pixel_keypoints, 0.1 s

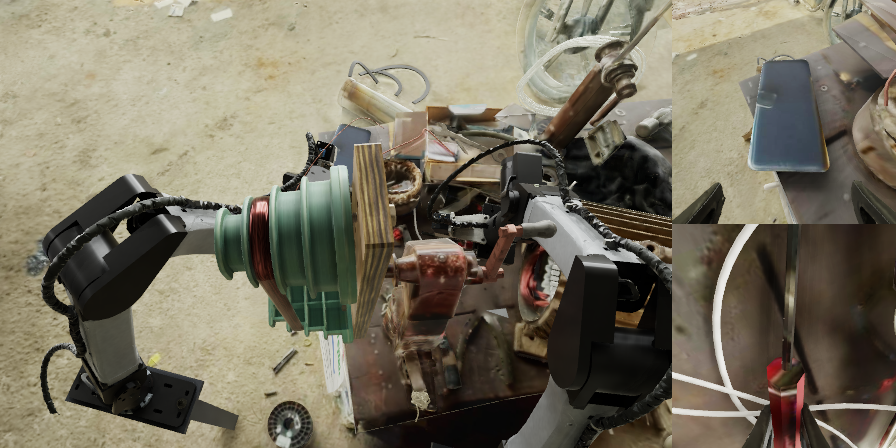R 277 39 848, -5 27 96, 21 -94 27, 20. L -19 -75 862, 26 -45 86, 95 29 -14, 93. Camera 790, 0 -46 -89

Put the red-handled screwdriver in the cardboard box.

R669507497643539501644524495 L471482500519456500463431501
